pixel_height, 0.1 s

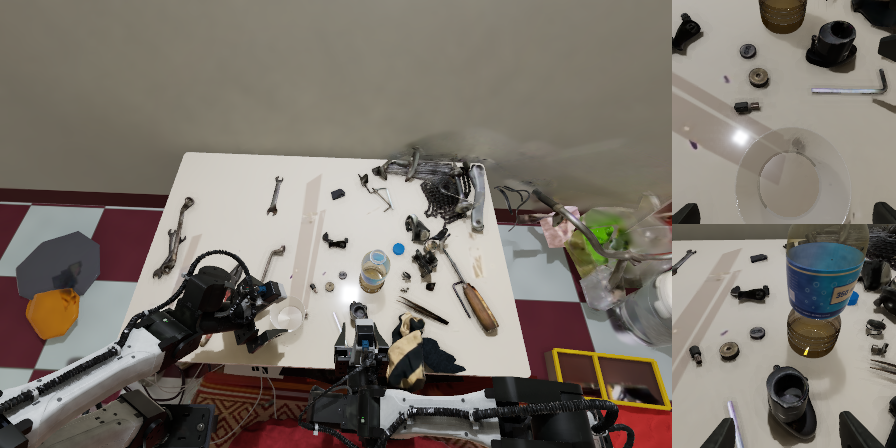R 54 751 163, 0 33 94, 100 1 -1, 60. L -128 741 199, 70 66 28, 38 -1 -93, 94. Camera 823, 1 87 49, 100 -1 0

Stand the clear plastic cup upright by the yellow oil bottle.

R361331060505501497499 L277312084501504498500
